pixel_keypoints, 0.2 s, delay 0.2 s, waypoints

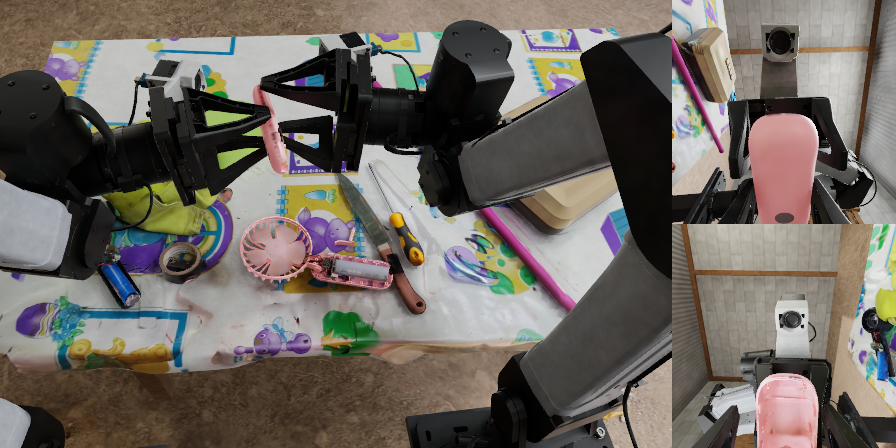R -61 -113 495, -100 -5 -8, -9 56 82, 61. L -73 -89 484, 96 -23 15, 0 -54 -84, 39. Camera 570, 6 -57 -82

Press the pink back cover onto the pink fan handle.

R581340513466278510463375515 L294405495417337503423393493
